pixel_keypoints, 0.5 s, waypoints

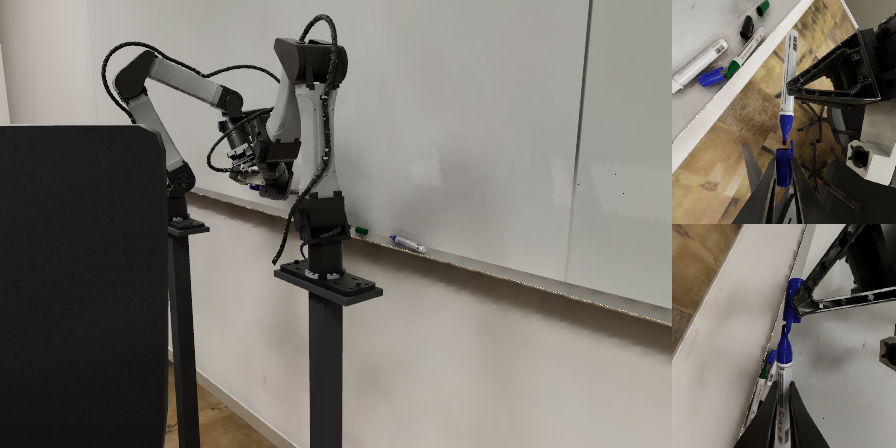R -132 -83 1420, 7 29 95, 18 -94 28, 13. L -203 -103 1463, 37 86 -34, -24 -27 -93, 17. Camera 330, 0 -98 -22

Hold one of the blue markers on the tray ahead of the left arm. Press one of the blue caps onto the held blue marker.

R438422500446455501447444499 L407384501420440506422444495
